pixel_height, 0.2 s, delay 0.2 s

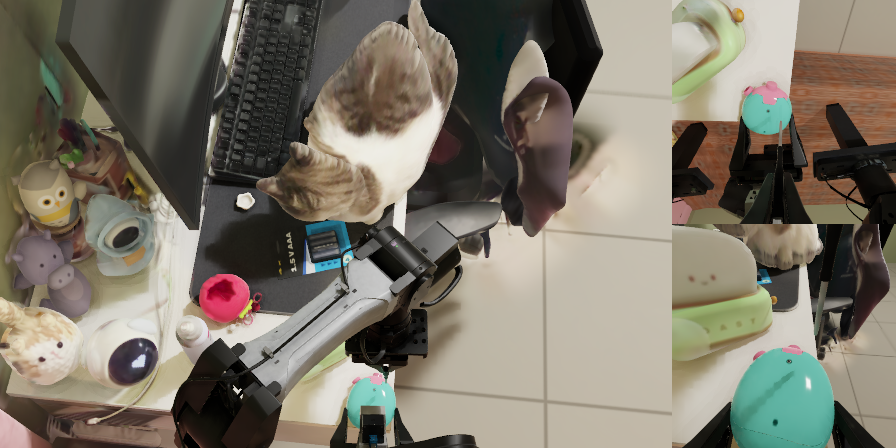R 50 1205 277, 1 32 95, 100 0 -1, 69. L 67 1084 320, 4 98 -21, 100 -5 -5, 8. Camera 1219, 0 90 44, 100 0 0

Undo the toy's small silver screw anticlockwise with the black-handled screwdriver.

R371417014500500500494 L380369118495511507492
